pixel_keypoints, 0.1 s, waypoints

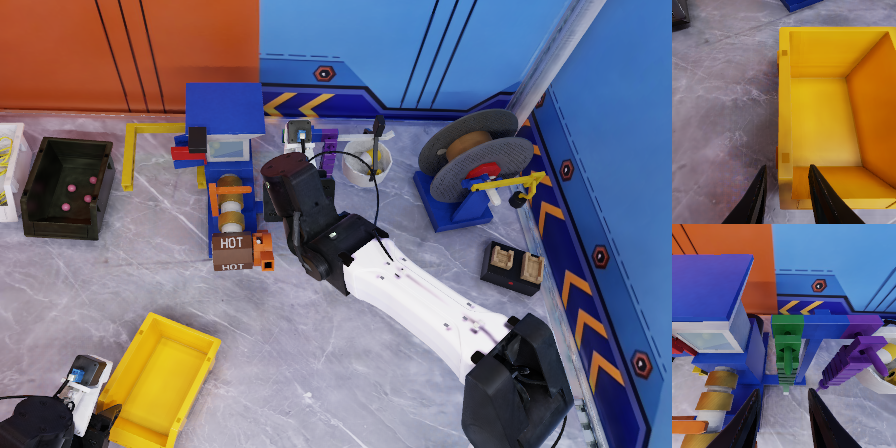R -69 -77 788, -19 -50 84, 98 -5 19, 41. L -329 259 708, 12 -15 98, 94 35 -6, 37. Camera 847, 14 -50 -85

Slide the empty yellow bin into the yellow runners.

R467483500436429500478427501 L210846503286781503252761503
